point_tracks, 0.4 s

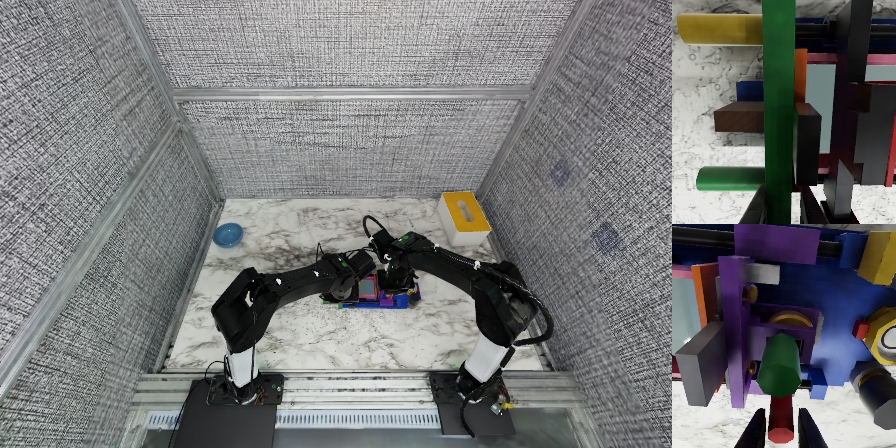R 173 215 874, 0 65 76, 100 -4 3, 20. L 17 230 884, 2 45 90, 100 0 -2, 19. Camera 897, -1 -64 -77
0: (397.4, 272.8, 0.783)
1: (384.7, 292.8, 0.873)
2: (397.5, 292.2, 0.875)
10: (341.2, 287.2, 0.776)
11: (347.4, 296.4, 0.883)
12: (335.1, 296.3, 0.884)

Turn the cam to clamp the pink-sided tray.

0: (397.5, 272.8, 0.783)
1: (384.8, 292.7, 0.874)
2: (397.7, 291.9, 0.876)
10: (341.4, 287.7, 0.780)
11: (343.8, 296.8, 0.888)
12: (337.6, 296.8, 0.888)
